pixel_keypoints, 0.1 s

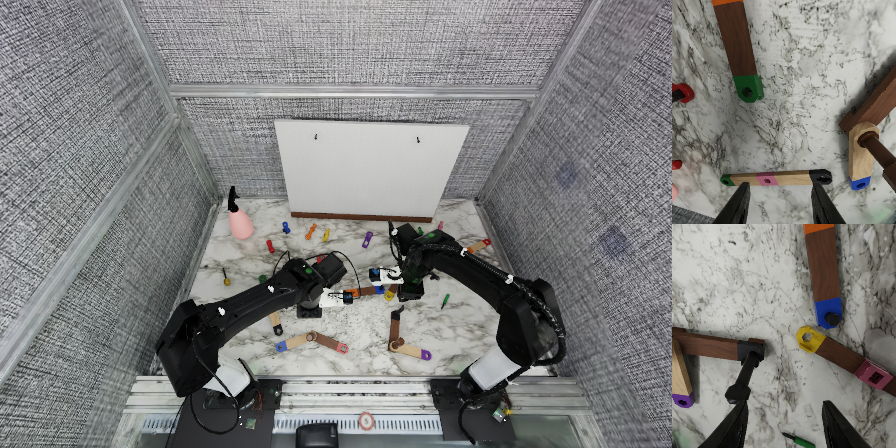R 198 202 843, -12 63 76, 6 -76 64, 52. L -76 232 813, -7 44 90, 3 90 -44, 43. Camera 886, 0 -64 -77

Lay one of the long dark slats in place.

R561568511552611516550582507 L472611479472639485477601486
